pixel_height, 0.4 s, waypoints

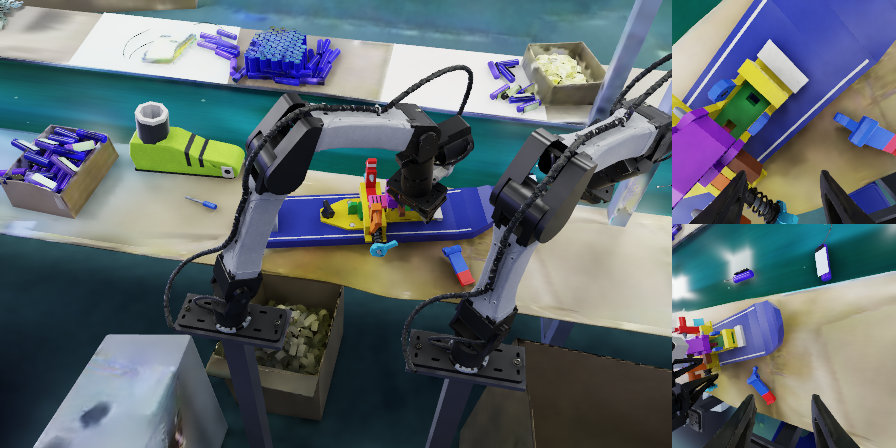R 415 783 798, -32 82 48, 87 45 -19, 46. L 160 873 821, 9 98 18, 74 6 -68, 59. Camera 970, 0 74 67, 100 0 0

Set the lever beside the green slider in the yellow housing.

R556186189501499503501 L428215098499574501501
